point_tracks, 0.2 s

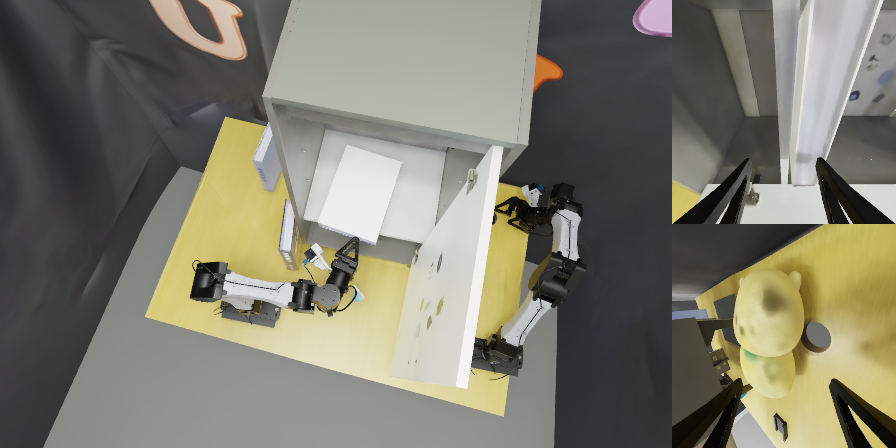R 565 -29 1504, -61 -4 80, 69 46 55, 94. L 52 57 1239, 41 -87 28, -1 -31 -95, 66. Camera 1519, 0 -31 -95
0: (538.9, 216.0, 1.408)
1: (495.9, 207.0, 1.472)
2: (512.5, 223.2, 1.535)
10: (336.8, 284.0, 1.205)
11: (355.2, 240.5, 1.198)
12: (354.2, 248.7, 1.280)

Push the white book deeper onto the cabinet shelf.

0: (539.2, 221.7, 1.440)
1: (496.9, 210.8, 1.481)
2: (507.3, 226.7, 1.559)
10: (343.2, 274.0, 1.220)
11: (359.0, 229.9, 1.214)
12: (357.0, 238.8, 1.296)
